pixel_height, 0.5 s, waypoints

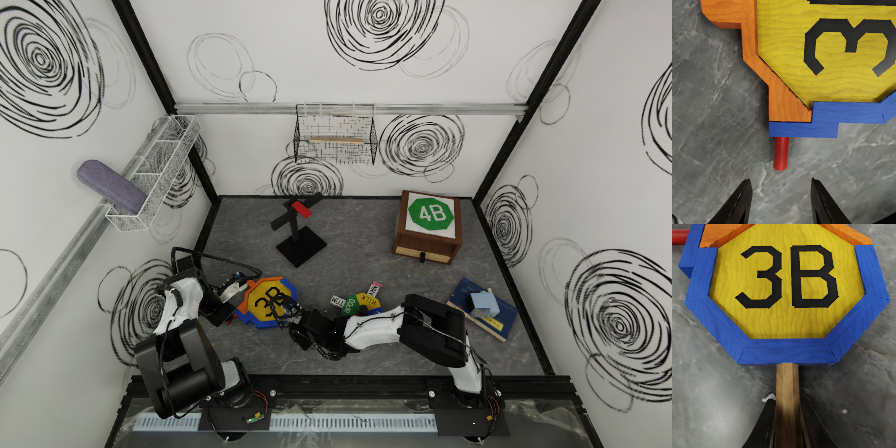R -113 878 323, -55 70 45, 63 0 78, 16. L -328 830 338, 10 99 14, 78 1 -62, 45. Camera 894, 1 77 64, 100 -1 0

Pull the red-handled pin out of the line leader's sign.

R302329000497498492484 L229316033500502500490
